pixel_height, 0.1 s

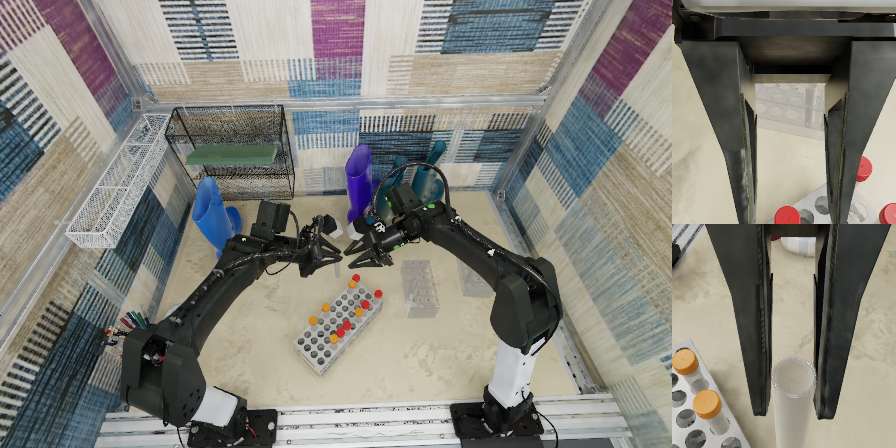R 27 663 427, -87 45 -22, -24 1 97, 35. L -9 638 421, 85 49 20, 23 -1 -97, 14. Camera 887, -1 78 63, 100 1 0

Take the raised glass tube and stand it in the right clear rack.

R346260217500503496501 L336255249500500500496
